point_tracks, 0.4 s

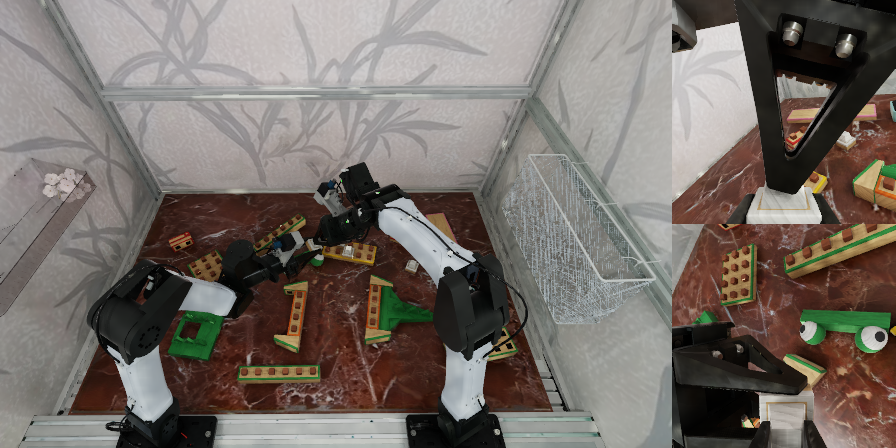R -38 38 835, -65 36 67, 69 -10 72, 18. L -56 54 855, 87 -38 32, 48 81 -34, 31. Camera 876, -1 -64 -77
0: (354.0, 221.3, 0.755)
1: (314.4, 240.6, 0.822)
2: (325.9, 238.5, 0.849)
10: (268.4, 266.3, 0.816)
11: (318.2, 254.6, 0.846)
12: (308.9, 237.6, 0.863)

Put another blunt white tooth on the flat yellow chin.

0: (353.5, 221.2, 0.754)
1: (314.1, 240.4, 0.822)
2: (325.0, 238.3, 0.848)
10: (268.4, 266.2, 0.817)
11: (319.6, 257.2, 0.844)
12: (307.4, 235.0, 0.866)
